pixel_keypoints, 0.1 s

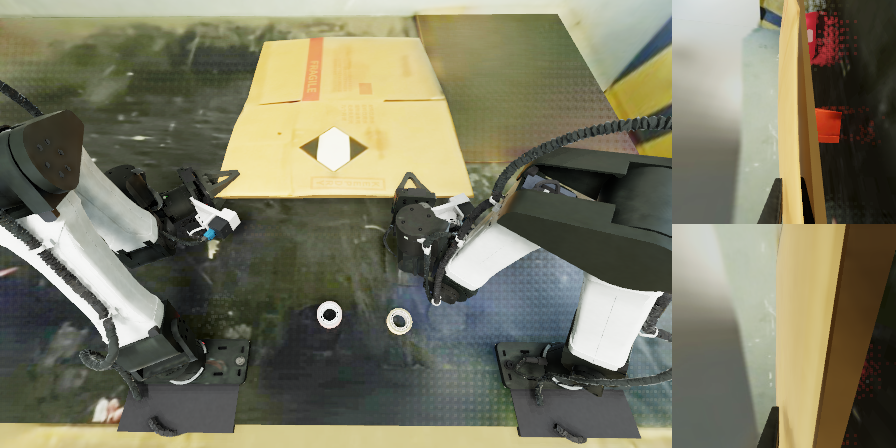R 146 -88 610, 9 -82 57, 1 57 82, 10. L -205 -95 618, 81 -49 33, 1 58 82, 10. Camera 567, -1 -48 -88

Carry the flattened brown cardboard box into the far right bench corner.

R580496449578411453575422442 L333458450395419443391408453
